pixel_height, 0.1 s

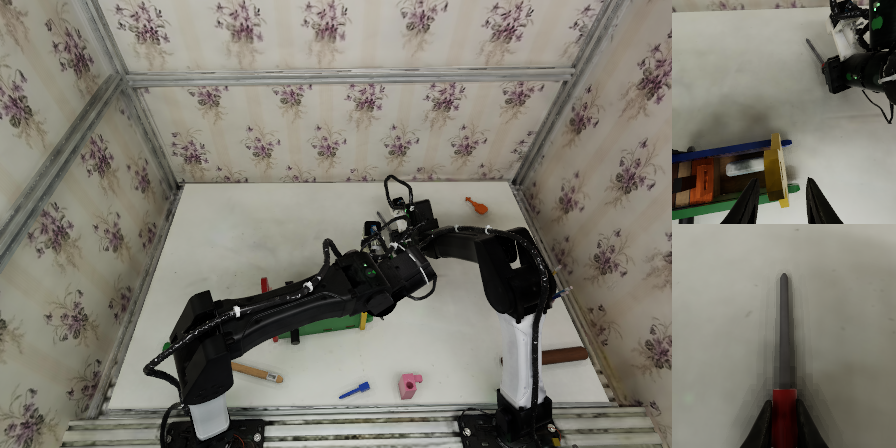R 180 857 662, -25 75 61, 93 0 37, 17. L 67 666 421, -2 71 71, 100 2 1, 34. Camera 875, 0 77 64, 100 0 0

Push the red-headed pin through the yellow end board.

R398233045502500501487 L367273209500500500499
